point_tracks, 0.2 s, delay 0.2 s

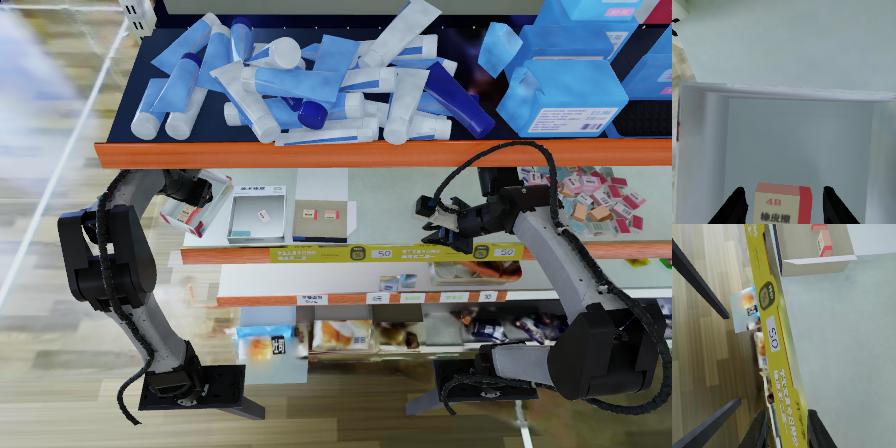R 194 21 814, -61 23 76, 18 -90 41, 27. L -336 -72 957, 10 14 99, 94 31 -14, 49. Camera 824, 1 -49 -87
0: (478.8, 220.9, 0.723)
1: (427.1, 244.2, 0.804)
2: (428.8, 224.2, 0.823)
10: (175.7, 183.3, 0.838)
11: (212.7, 199.3, 0.952)
12: (187.9, 190.9, 0.961)

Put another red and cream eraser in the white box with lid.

0: (478.8, 221.0, 0.723)
1: (427.1, 244.4, 0.804)
2: (428.8, 224.0, 0.824)
10: (175.8, 183.9, 0.839)
11: (212.7, 199.7, 0.952)
12: (187.9, 191.3, 0.962)
